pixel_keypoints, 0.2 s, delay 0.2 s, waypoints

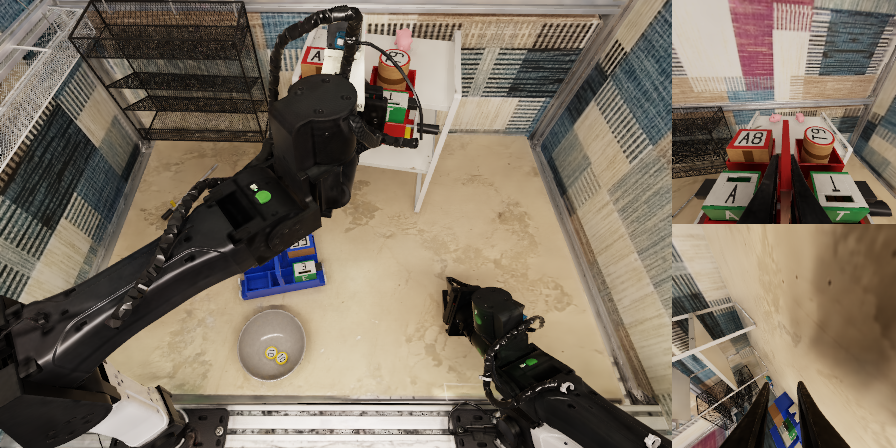R 236 133 715, -14 -39 91, -12 92 38, 30. L 21 -192 446, 18 -84 52, 98 15 -10, 8. Camera 744, -1 -52 -86

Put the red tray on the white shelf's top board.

R642653500616580500610610500 L502383514526288516510285514
